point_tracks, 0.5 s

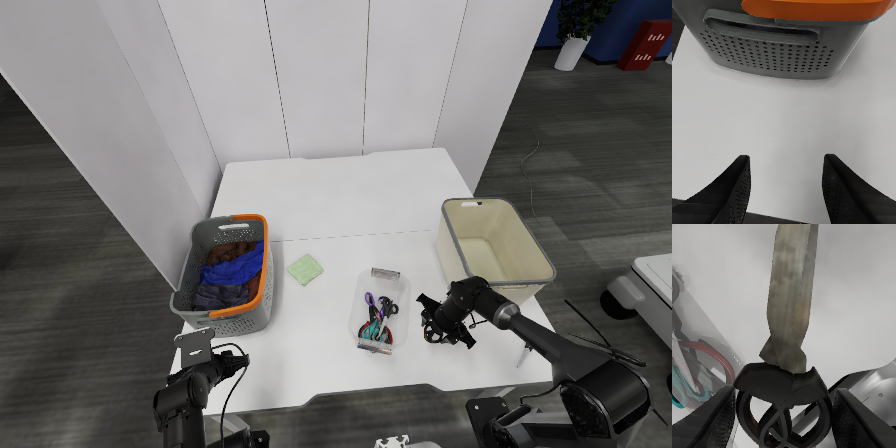R 267 287 803, -11 65 75, 65 62 -45, 53. L -275 319 700, -12 16 98, 97 -19 15, 41. Camera 936, -3 -69 -73
0: (453.0, 311.1, 0.714)
1: (424.6, 320.2, 0.820)
2: (446.2, 341.3, 0.787)
10: (202.5, 377.7, 0.582)
11: (232.0, 356.7, 0.704)
12: (205.0, 363.7, 0.695)

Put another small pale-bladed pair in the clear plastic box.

0: (425.7, 294.3, 0.712)
1: (403.2, 309.9, 0.809)
2: (413.9, 317.1, 0.801)
10: (202.4, 377.7, 0.582)
11: (232.0, 356.8, 0.704)
12: (204.9, 363.7, 0.695)
